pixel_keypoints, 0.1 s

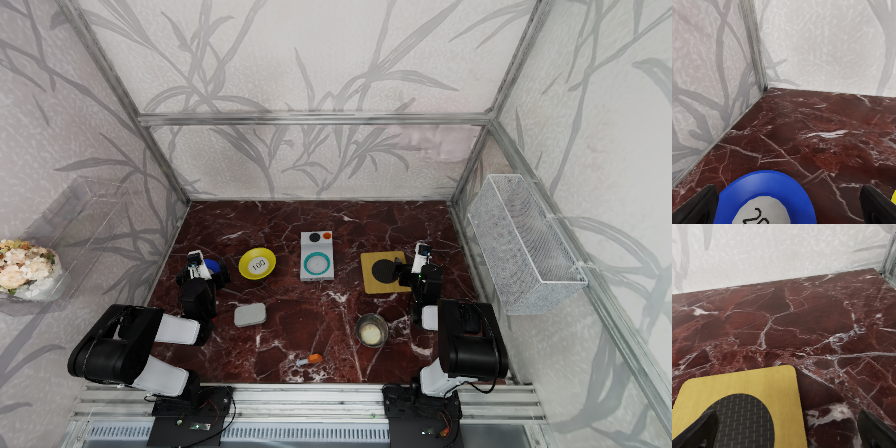R 247 126 947, -2 -48 88, 99 10 7, 93. L -417 129 908, -34 -61 72, 94 -22 26, 93. Camera 905, -1 -63 -78

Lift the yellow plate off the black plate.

R585593488557556493590562493 L370605496388555497354567505
